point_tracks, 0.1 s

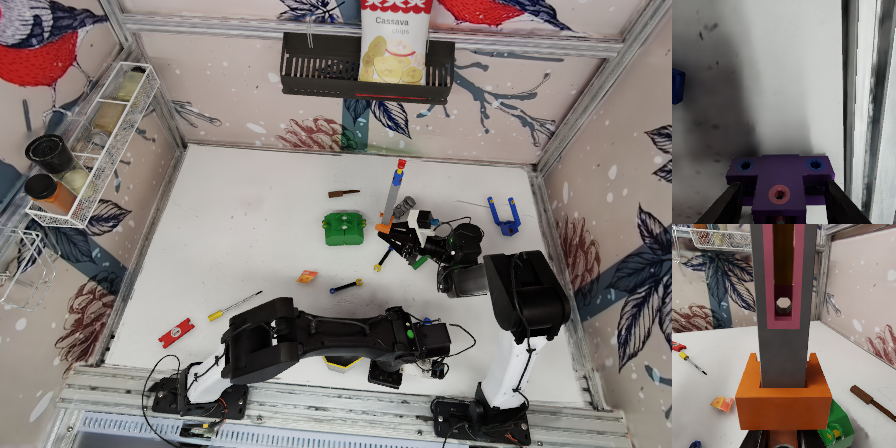R 116 17 906, -94 -30 16, 34 -80 50, 16. L 109 322 861, -1 53 85, -22 83 -52, 51. Camera 935, 1 -53 -85
0: (434.1, 247.0, 0.887)
1: (382.7, 237.3, 0.897)
2: (386.9, 225.2, 0.915)
10: (390.9, 353.6, 0.759)
11: (381.4, 382.6, 0.842)
12: (386.2, 350.4, 0.879)

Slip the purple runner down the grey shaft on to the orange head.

0: (434.0, 247.0, 0.887)
1: (383.6, 234.6, 0.901)
2: (385.9, 227.8, 0.911)
10: (390.9, 353.7, 0.759)
11: (382.8, 373.4, 0.853)
12: (384.9, 359.2, 0.869)
